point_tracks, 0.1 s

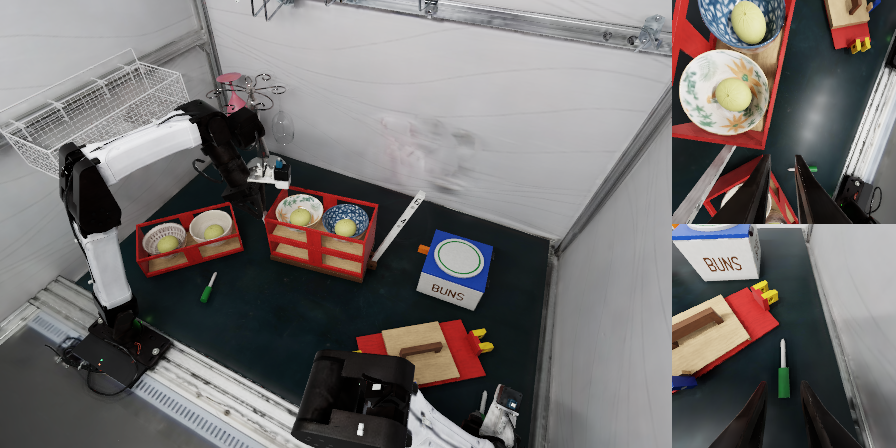R 280 369 680, 35 -9 93, 90 31 -31, 37. L -179 -31 858, 37 75 54, -9 61 -78, 26. Camera 817, 0 -68 -73
0: (489.6, 468.1, 0.568)
1: (471.3, 415.1, 0.689)
2: (502.9, 429.9, 0.671)
10: (232.7, 168.0, 0.793)
11: (257.1, 216.6, 0.840)
12: (262.2, 205.0, 0.877)

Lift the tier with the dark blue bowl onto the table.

0: (489.6, 468.1, 0.568)
1: (471.0, 414.9, 0.689)
2: (503.0, 429.9, 0.671)
10: (250.6, 167.6, 0.787)
11: (274.4, 216.1, 0.836)
12: (279.9, 204.0, 0.870)
